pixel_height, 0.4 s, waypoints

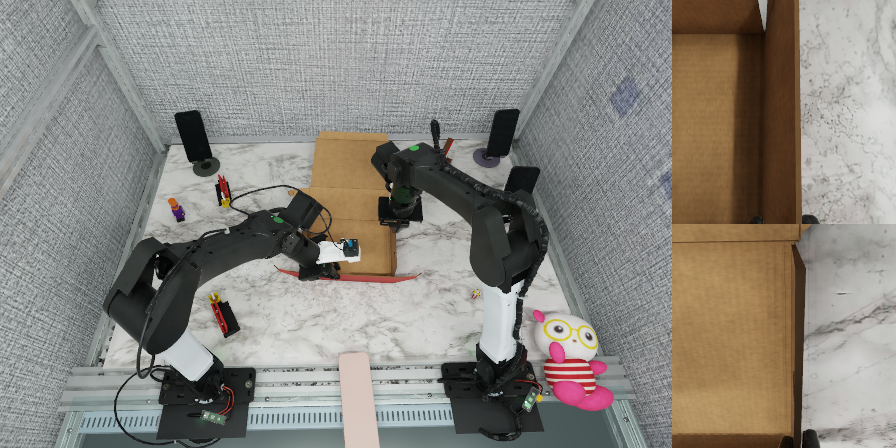R 147 768 491, -1 100 0, 100 0 -6, 3. L -3 772 373, 60 80 -4, -7 0 -100, 16. Camera 856, 0 84 55, 100 0 0

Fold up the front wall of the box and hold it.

R395229085500499499497 L333265082499498503488
